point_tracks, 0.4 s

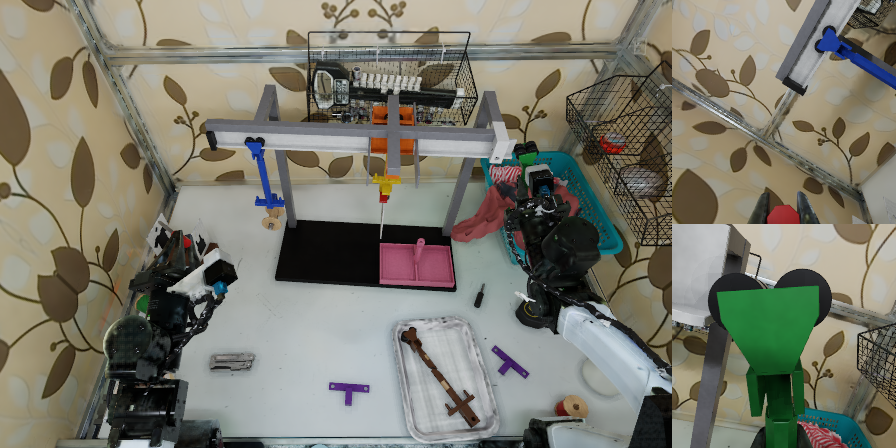R 357 -83 750, 2 -86 51, 96 -14 -26, 14. L -243 25 628, 0 -89 45, 51 39 77, 14. Camera 881, -2 -62 -78
0: (541.0, 235.8, 0.689)
1: (515.6, 181.6, 0.754)
2: (535.1, 178.7, 0.745)
10: (167.6, 315.7, 0.574)
11: (190.4, 243.6, 0.641)
12: (173.2, 236.0, 0.615)

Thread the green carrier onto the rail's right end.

0: (540.7, 235.1, 0.692)
1: (520.5, 180.7, 0.756)
2: (531.9, 179.2, 0.751)
10: (167.6, 315.6, 0.574)
11: (187.1, 242.1, 0.636)
12: (176.9, 237.6, 0.620)
